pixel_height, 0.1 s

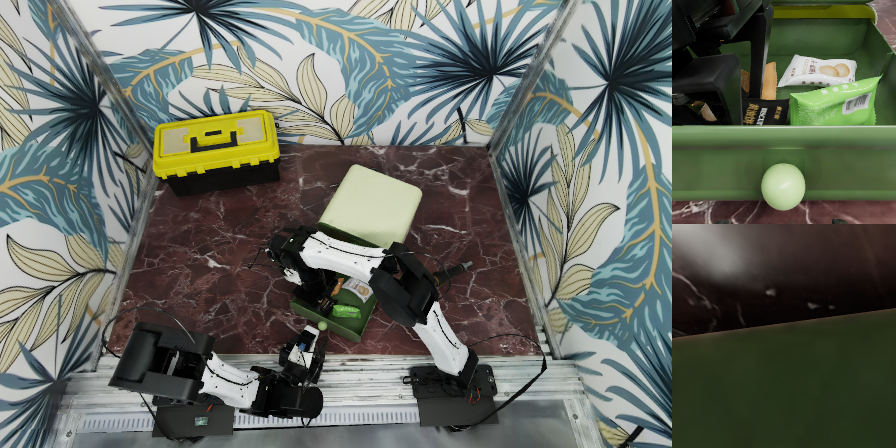R -29 925 310, 16 97 -18, 59 5 80, 41. L -41 911 211, 41 35 84, 90 0 -44, 44. Camera 962, 1 86 51, 100 -1 0

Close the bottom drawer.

R326292104509493509498 L316338051500500500499
